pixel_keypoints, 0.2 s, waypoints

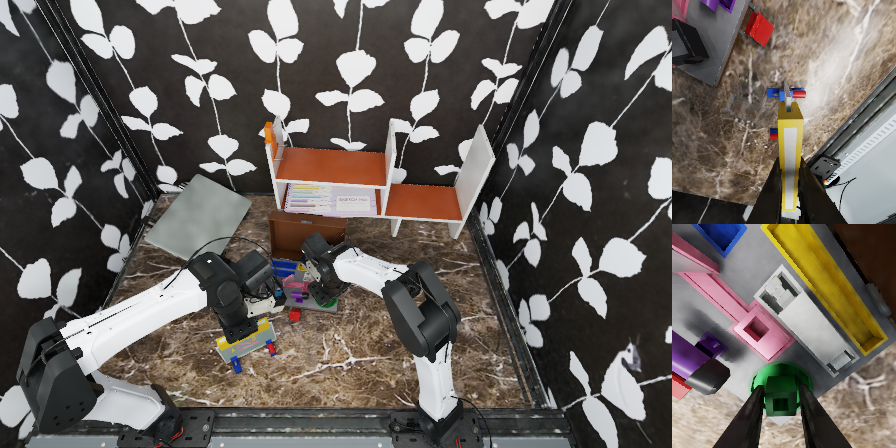R -29 203 943, -14 50 85, 78 -47 41, 36. L -212 248 773, 2 64 77, 47 67 -57, 16. Camera 882, 2 -65 -76

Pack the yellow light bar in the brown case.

R495585499483614502497601498 L393617476409659485406648474
